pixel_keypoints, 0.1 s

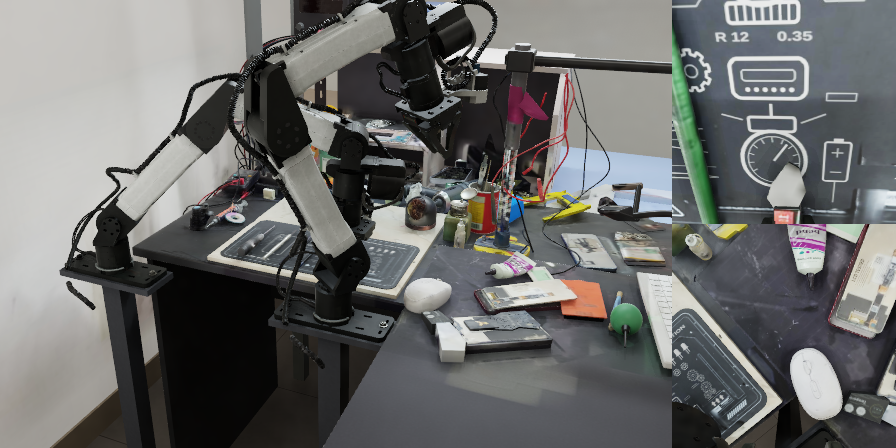R 174 -126 1119, 34 77 54, 46 36 -81, 28. L 9 74 1282, -8 90 42, 91 24 -33, 10. Camera 619, 0 -91 -41

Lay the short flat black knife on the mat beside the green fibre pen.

R585292500594382502613394498 L513473497518562497506558496
